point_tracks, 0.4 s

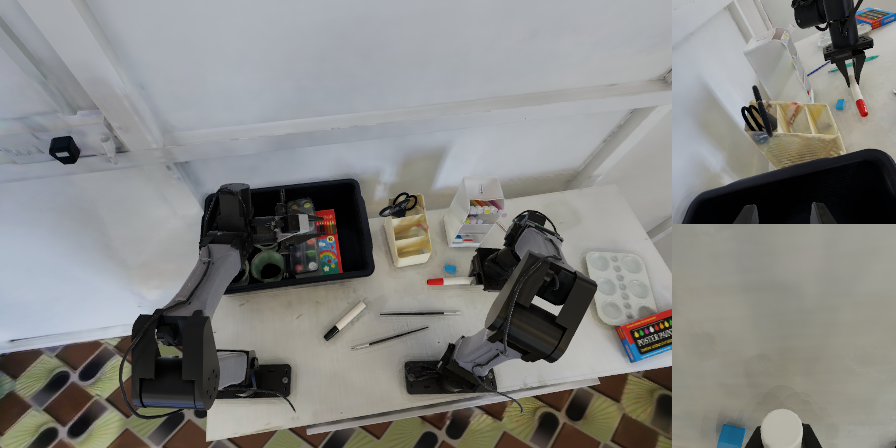R 350 141 910, -18 43 89, 2 90 -43, 17. L -38 6 783, 96 -7 26, 10 99 -11, 29. Camera 900, -2 -49 -87
0: (502.5, 264.1, 0.804)
1: (473.0, 272.7, 0.918)
2: (475.7, 286.8, 0.902)
10: (262.6, 231.1, 0.751)
11: (319.7, 238.0, 0.780)
12: (317.4, 215.5, 0.785)

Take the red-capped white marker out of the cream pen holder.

0: (498.1, 270.8, 0.811)
1: (468.0, 284.5, 0.917)
2: (469.5, 292.1, 0.907)
10: (262.6, 231.1, 0.751)
11: (319.8, 238.0, 0.780)
12: (317.5, 215.6, 0.785)
